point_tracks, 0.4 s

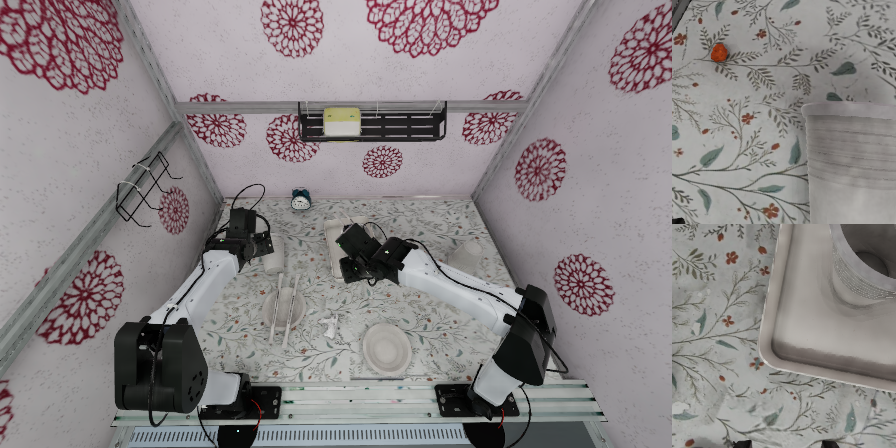R 45 128 724, -23 22 95, 94 -21 28, 34. L -270 69 780, -23 3 97, 95 -22 23, 91. Camera 800, 0 -64 -77
0: (365.7, 265.6, 0.610)
1: (342.8, 270.5, 0.716)
2: (359.8, 265.6, 0.731)
10: (245.4, 248.3, 0.663)
11: (268.0, 241.7, 0.793)
12: (231.7, 250.2, 0.767)

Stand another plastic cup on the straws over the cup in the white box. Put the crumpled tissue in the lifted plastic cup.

0: (358.2, 320.9, 0.542)
1: (335.0, 312.8, 0.653)
2: (359.6, 314.3, 0.662)
10: (256.4, 230.8, 0.671)
11: (282.7, 244.5, 0.786)
12: (246.7, 251.1, 0.768)
